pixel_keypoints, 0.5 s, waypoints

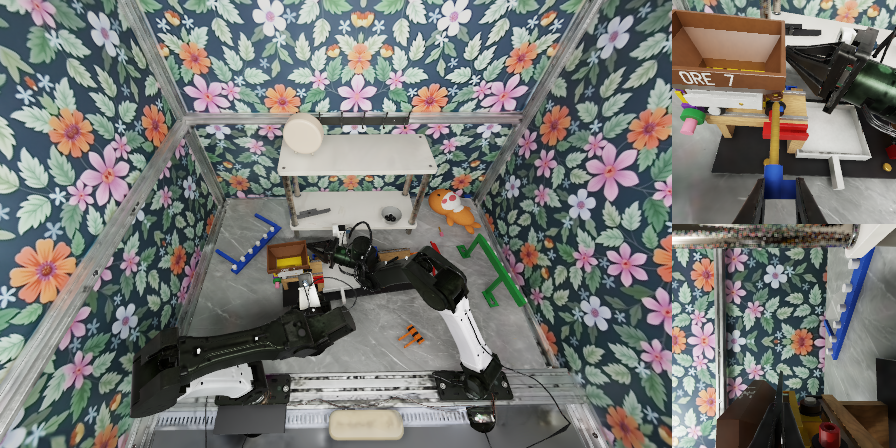R -83 75 922, -94 -27 21, -1 62 78, 5. L -70 204 789, -10 -35 93, 98 -17 4, 23. Camera 908, 0 -63 -78

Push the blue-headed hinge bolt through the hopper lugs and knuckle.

R509549499475531504476535495 L480647531481606528472608526
